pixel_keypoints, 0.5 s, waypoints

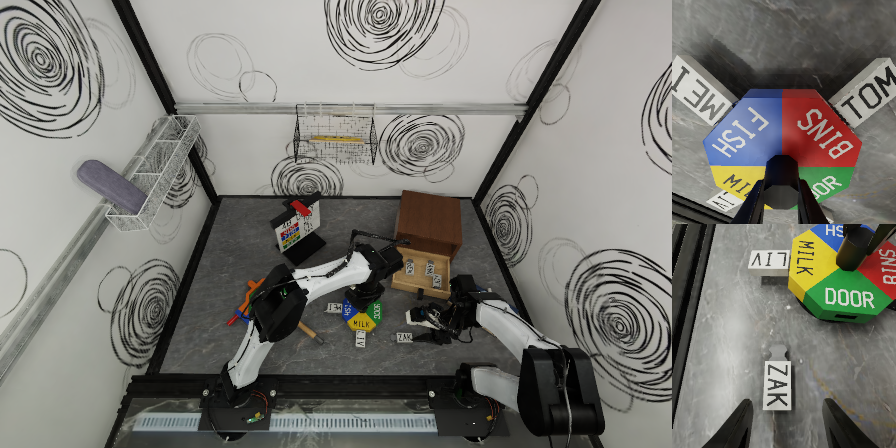R 232 310 831, -70 43 57, 0 -79 61, 50. L 81 245 863, -1 64 77, 78 -48 41, 26. Camera 894, 1 -64 -77

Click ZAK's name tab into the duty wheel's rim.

R619652534580678511576647507 L530592500531614498522625502
